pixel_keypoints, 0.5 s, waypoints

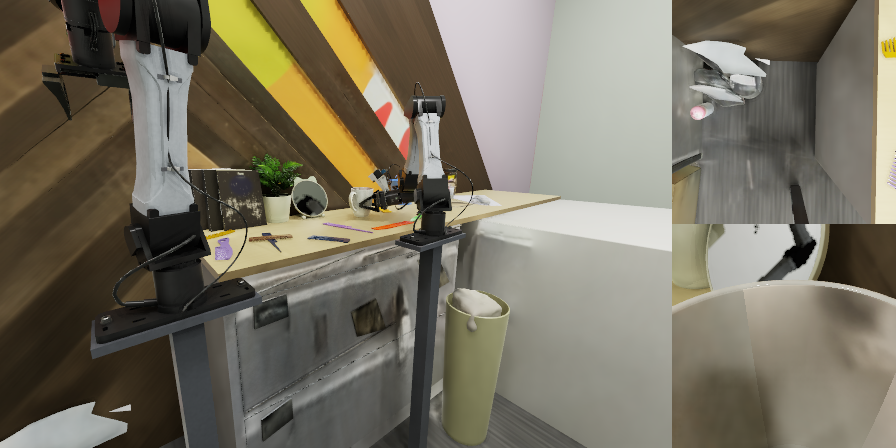R 105 -80 1119, -95 16 26, 23 -22 95, 81. L -433 -203 546, -27 80 54, 78 -15 60, 92. Camera 230, -1 -97 -22

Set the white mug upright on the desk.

R559464501525477496529470506 L258229500305341500229334500
